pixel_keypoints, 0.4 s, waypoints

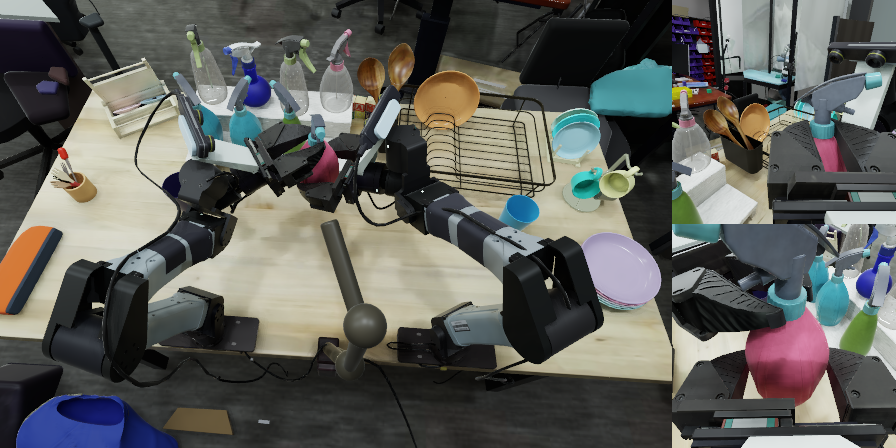R -47 -113 768, -89 -21 41, 40 -79 47, 84. L -41 -153 690, 86 -51 2, 46 75 -48, 28. Camera 849, 1 -49 -87

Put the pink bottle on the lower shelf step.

R531428498469432509482398484 L420426511480380514476369495
